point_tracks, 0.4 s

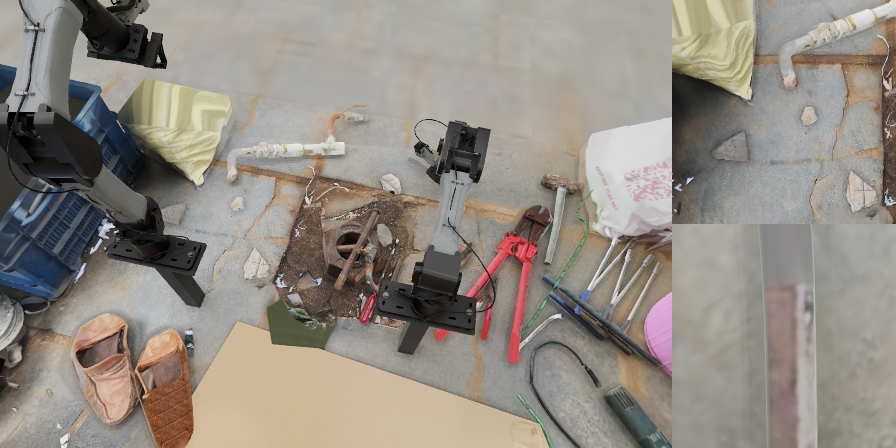R 337 -160 1402, 1 19 98, 69 -71 13, 18. L -397 -336 870, 9 7 99, 97 20 -11, 92. Camera 1192, 0 -51 -86
0: (447.4, 163.0, 1.284)
1: (434.6, 179.3, 1.399)
2: (442.2, 171.2, 1.405)
10: (104.3, 28.5, 0.751)
11: (167.2, 63.8, 0.864)
12: (116.4, 54.9, 0.876)

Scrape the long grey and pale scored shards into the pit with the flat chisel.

0: (437.5, 158.1, 1.297)
1: (426.4, 171.5, 1.414)
2: (429.3, 166.4, 1.417)
10: (104.3, 28.4, 0.751)
11: (167.2, 63.7, 0.864)
12: (116.3, 54.8, 0.876)
